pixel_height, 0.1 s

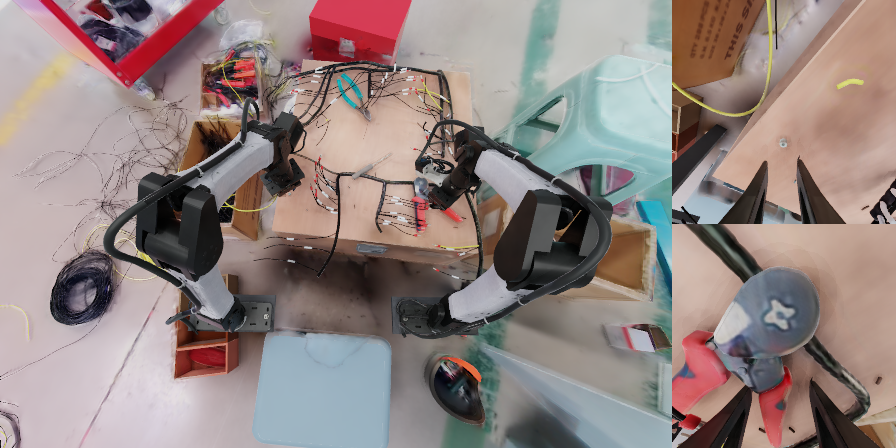R 306 697 277, 0 100 2, 71 -2 70, 52. L -139 675 295, -1 100 -1, 83 1 56, 24. Camera 1011, 0 96 28, 100 0 0

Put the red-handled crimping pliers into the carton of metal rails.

R438204306496502500499 L288188343500500500499
